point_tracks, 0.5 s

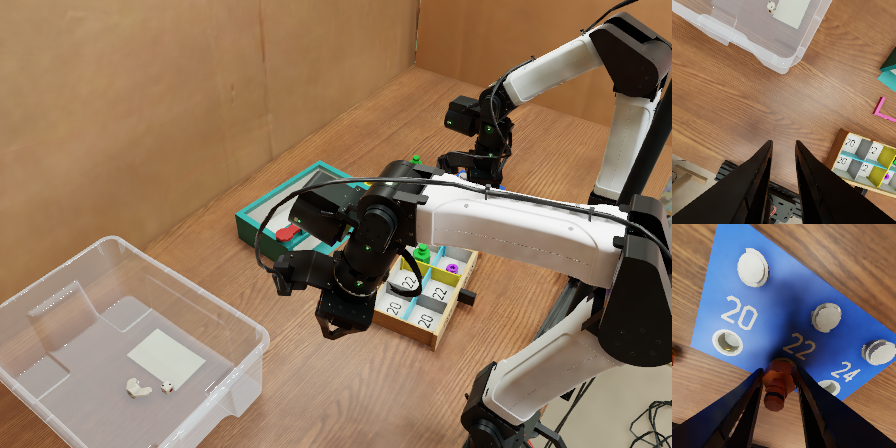R 312 -59 1186, 0 76 65, 14 -64 75, 34. L -4 137 731, -28 68 68, 17 -66 73, 24. Camera 779, 0 -75 -66
0: (487.7, 151.2, 1.108)
1: (478.1, 204.9, 1.165)
2: (476.7, 189.9, 1.206)
10: (360.3, 270.1, 0.650)
11: (335.8, 312.5, 0.747)
12: (330.0, 338.5, 0.715)

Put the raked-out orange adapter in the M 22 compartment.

0: (487.3, 150.2, 1.108)
1: (480.2, 198.8, 1.180)
2: (475.2, 193.7, 1.194)
10: (360.3, 270.0, 0.650)
11: (335.8, 312.5, 0.747)
12: (330.0, 338.4, 0.715)
